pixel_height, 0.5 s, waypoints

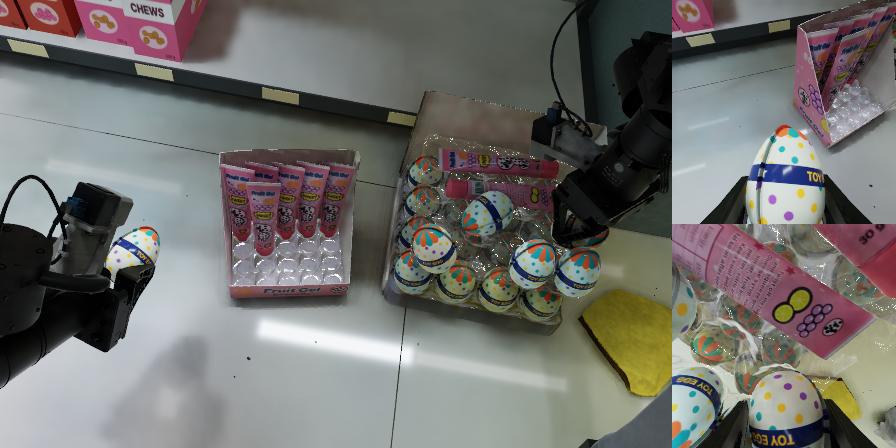R 347 572 354, -6 100 -7, 84 9 54, 52. L -165 553 269, 34 58 74, 90 1 -43, 49. Camera 700, 8 86 51, 100 -10 0

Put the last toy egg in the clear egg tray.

R576230124498498500506 L126264147500500500494
